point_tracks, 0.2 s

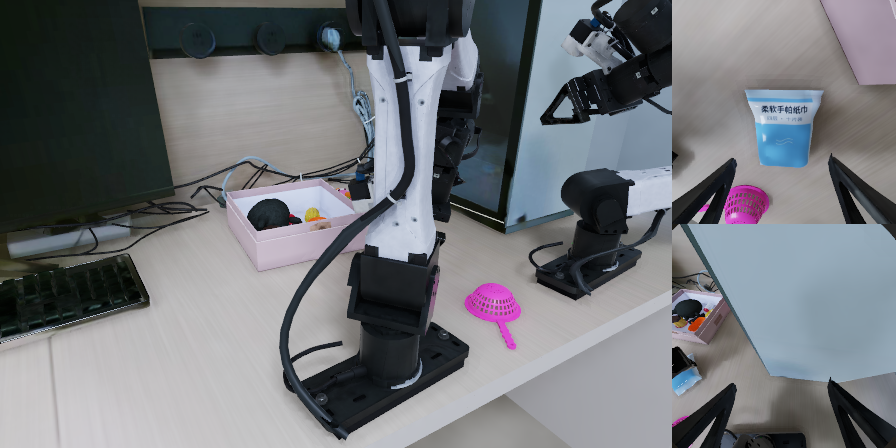R 370 -178 765, -47 22 85, 82 -26 52, 92. L 116 37 717, -19 87 45, 17 -42 89, 91. Camera 377, 0 -91 -41
0: (641.2, 77.2, 0.662)
1: (545.0, 118.7, 0.736)
2: (584.3, 108.8, 0.793)
10: (434.9, 175.8, 0.664)
11: (413.4, 232.8, 0.767)
12: (411.6, 267.1, 0.668)

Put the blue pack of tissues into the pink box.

0: (641.1, 77.1, 0.662)
1: (544.9, 118.6, 0.736)
2: (584.2, 108.7, 0.793)
10: (430.0, 185.4, 0.672)
11: (408.9, 241.7, 0.773)
12: (405.9, 275.6, 0.673)
